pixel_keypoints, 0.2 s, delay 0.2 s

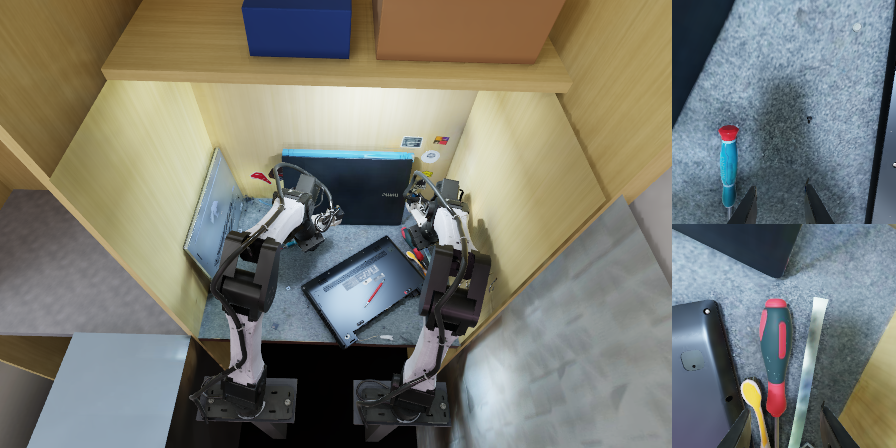R 241 44 1064, -6 27 96, 92 -37 16, 44. L -72 55 1068, 12 42 90, 54 74 -42, 29. Camera 973, 2 -56 -83

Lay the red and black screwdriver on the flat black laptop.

R596512505573533505591522504 L459489509473529507464505510
